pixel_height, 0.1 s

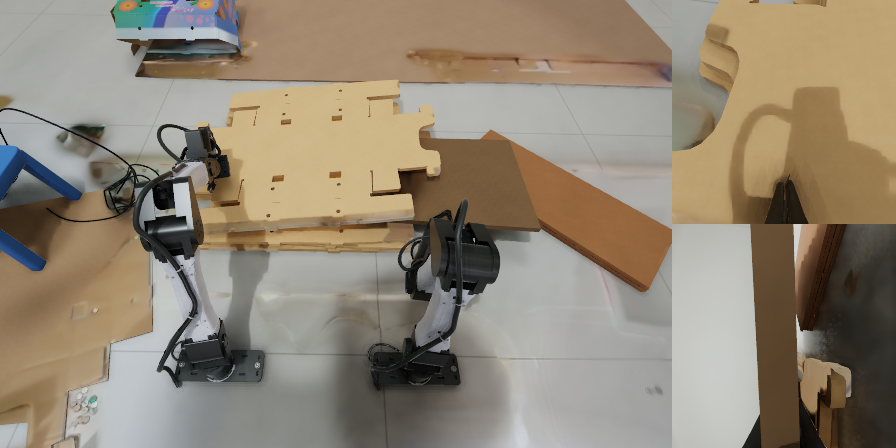R 314 763 529, 49 9 86, 4 99 -13, 16. L -360 793 729, -13 70 70, 98 0 18, 0. Camera 867, 1 84 55, 100 -1 0

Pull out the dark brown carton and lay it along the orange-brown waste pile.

R465211141518500506484 L217171060497500499500
